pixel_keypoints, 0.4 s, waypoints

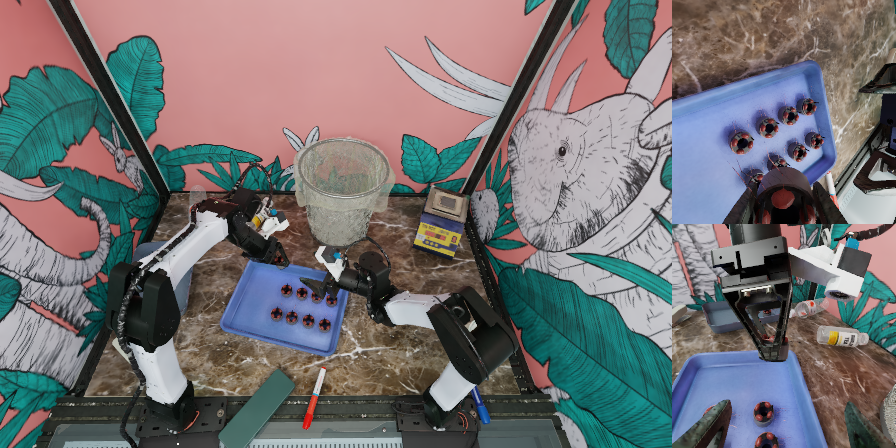R -66 116 847, -90 -24 36, 41 -73 54, 80. L -152 104 862, 56 54 63, 74 2 -67, 35. Camera 900, 4 -63 -77

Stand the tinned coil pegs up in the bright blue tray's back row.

R517585500466590497485541502 L416552555438586581431573564
